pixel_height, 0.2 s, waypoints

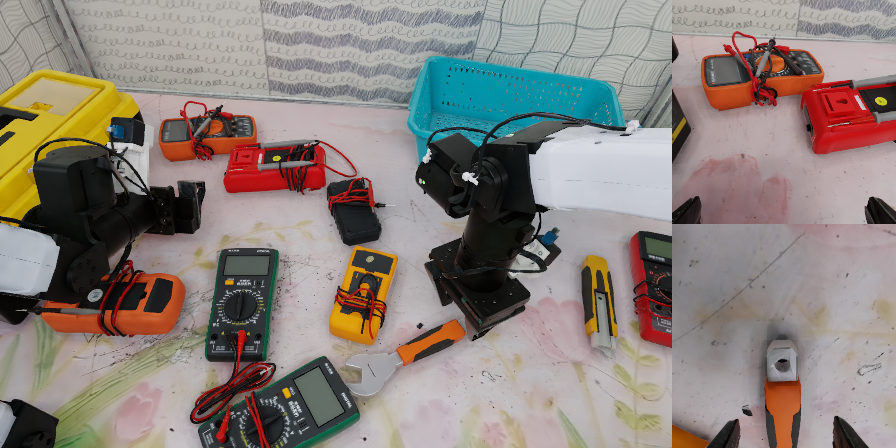R 167 504 290, 1 100 -4, 44 -4 -90, 54. L -237 467 475, 17 41 90, 98 -8 -15, 93. Camera 560, 1 75 66, 100 -1 0

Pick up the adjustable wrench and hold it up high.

R458320035503499501499
